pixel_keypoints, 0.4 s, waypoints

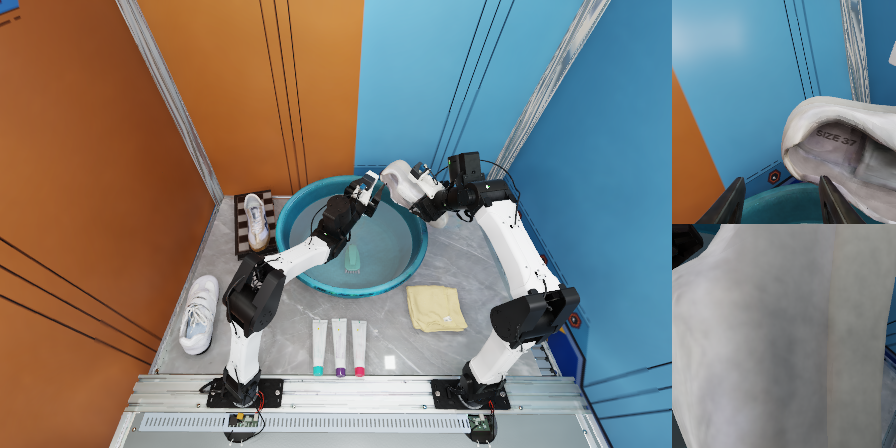R 249 -60 811, -32 0 95, 75 -61 26, 65. L 114 -123 816, 58 -73 36, 81 56 -16, 51. Camera 882, 0 -64 -77

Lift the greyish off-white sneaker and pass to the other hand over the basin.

R612465507578477513589464501 L516481501547447502529430500
